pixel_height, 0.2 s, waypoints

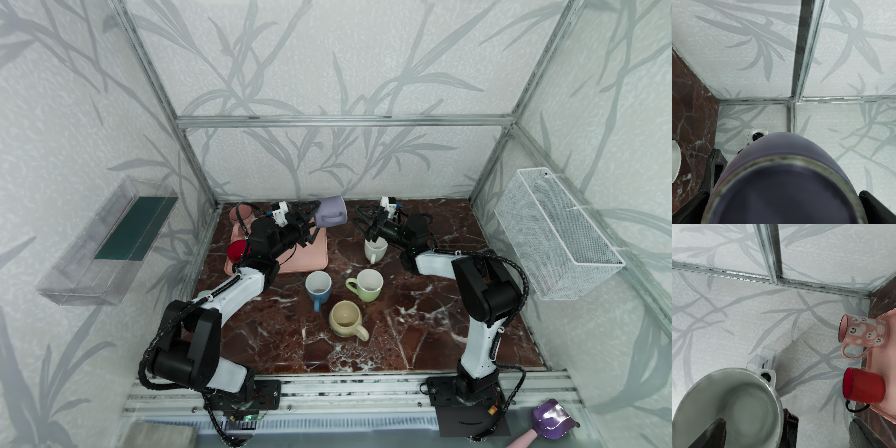R 64 644 572, -88 -12 47, -5 99 16, 66. L -56 597 537, 69 -1 72, -1 -100 -1, 81. Camera 889, 0 77 64, 100 0 0

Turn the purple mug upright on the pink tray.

R351216245500499500499 L318214289499500500459
